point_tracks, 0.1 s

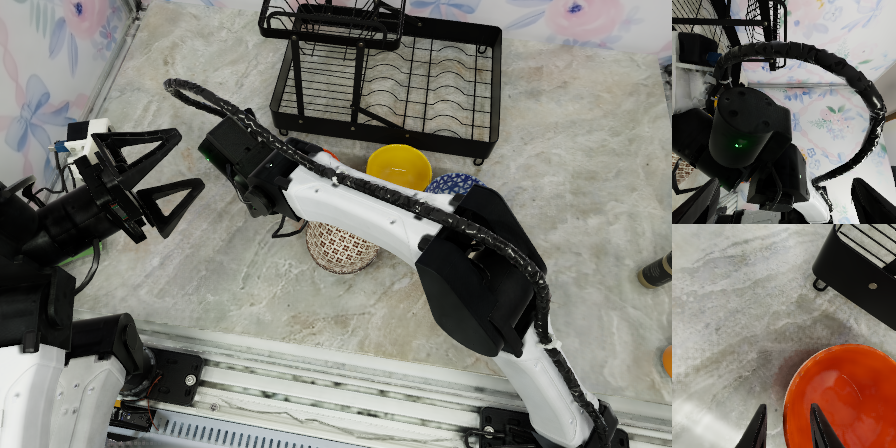R -96 -70 750, -8 -15 99, 91 -41 1, 31. L -176 -66 514, 81 -52 26, 2 -43 -90, 93. Camera 718, 0 -42 -91
0: (273.9, 186.6, 0.632)
1: (263.6, 187.9, 0.750)
2: (291.9, 175.2, 0.751)
10: (78.2, 221.1, 0.482)
11: (164.0, 135.2, 0.463)
12: (193.6, 190.2, 0.565)

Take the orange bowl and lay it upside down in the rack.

0: (275.3, 192.9, 0.652)
1: (269.5, 195.8, 0.771)
2: (296.3, 182.7, 0.770)
10: (78.1, 221.1, 0.482)
11: (163.9, 135.2, 0.462)
12: (193.5, 190.1, 0.565)
